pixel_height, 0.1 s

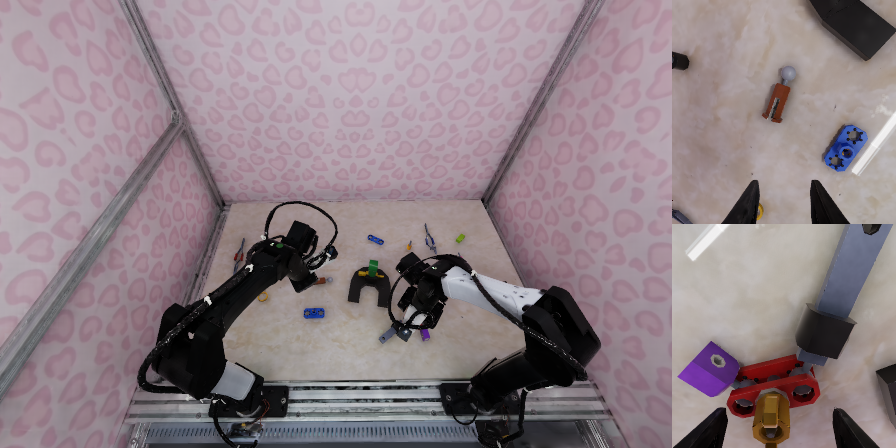R 229 818 343, -2 100 2, -79 -2 61, 68. L -96 734 429, 15 94 32, 49 21 -85, 35. Camera 872, -1 75 66, 100 1 0

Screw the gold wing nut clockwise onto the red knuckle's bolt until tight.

R417317048499501498460 L307277138500500500501
